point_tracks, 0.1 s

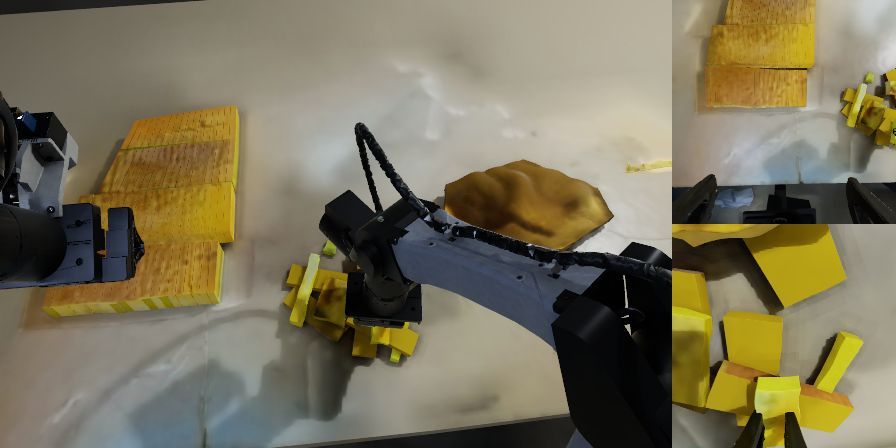R 64 143 700, 0 54 84, 100 7 -4, 16. L -245 28 466, 0 11 99, 100 -9 1, 93. Camera 707, 0 -54 -84
0: (386.3, 285.3, 0.599)
1: (367.0, 319.4, 0.701)
2: (391.5, 321.3, 0.699)
10: (3.3, 243.8, 0.347)
11: (145.4, 247.6, 0.467)
12: (30.2, 257.5, 0.466)

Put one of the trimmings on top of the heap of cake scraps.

0: (387.5, 281.2, 0.588)
1: (367.9, 315.7, 0.690)
2: (391.8, 317.5, 0.688)
10: (50.0, 237.1, 0.346)
11: (177.1, 239.5, 0.467)
12: (61.4, 263.9, 0.461)
